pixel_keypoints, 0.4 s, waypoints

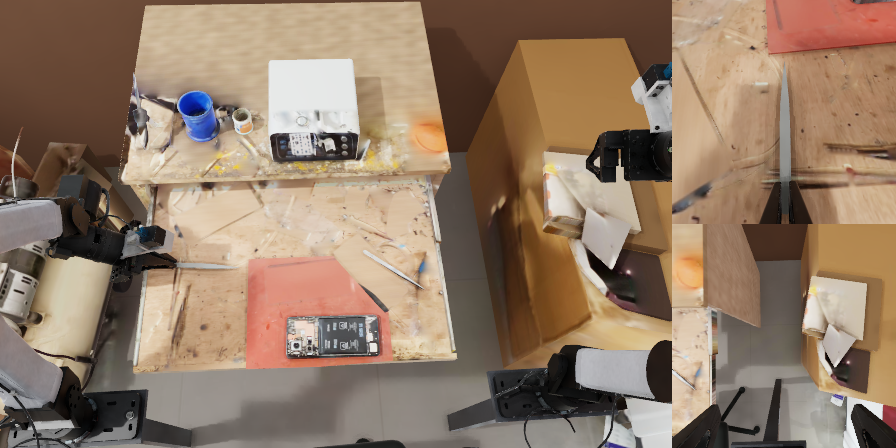R 417 -89 711, -5 0 100, 100 -2 5, 95. L -310 72 916, 72 29 63, -2 91 -40, 7. Camera 885, 3 -44 -90

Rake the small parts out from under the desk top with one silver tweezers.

L266527483335558480336542476
